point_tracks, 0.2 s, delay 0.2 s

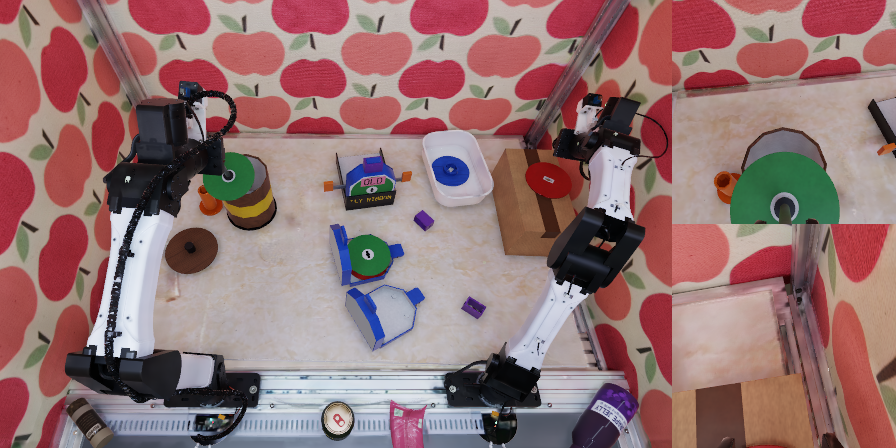R 571 -198 1008, 10 -23 97, 98 17 -7, 40. L -237 -152 755, 5 -42 91, 100 9 -2, 20. Camera 963, 1 -51 -86
0: (589.0, 146.4, 0.892)
1: (552.5, 142.6, 1.010)
2: (577.1, 146.4, 1.006)
10: (183.8, 160.5, 0.646)
11: (219.7, 143.5, 0.755)
12: (198.7, 141.7, 0.755)

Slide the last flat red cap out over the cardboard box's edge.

0: (575.1, 150.8, 0.942)
1: (540.3, 153.5, 1.063)
2: (563.2, 158.2, 1.059)
10: (184.0, 160.5, 0.646)
11: (214.5, 143.0, 0.755)
12: (203.9, 142.1, 0.755)
